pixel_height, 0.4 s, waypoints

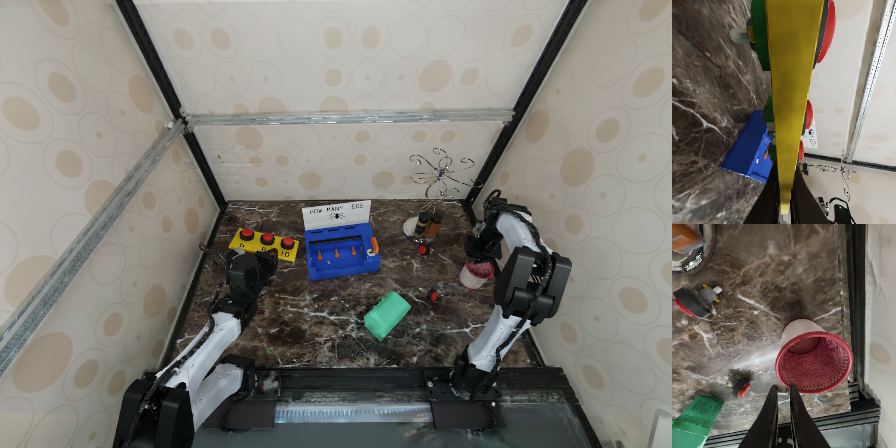R 453 757 481, 1 100 4, 95 0 -30, 12. L -202 686 467, 17 34 93, 27 -92 28, 8. Camera 883, -1 76 65, 100 1 0

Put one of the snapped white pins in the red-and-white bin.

R480260128498507500488 L274253198500500500492
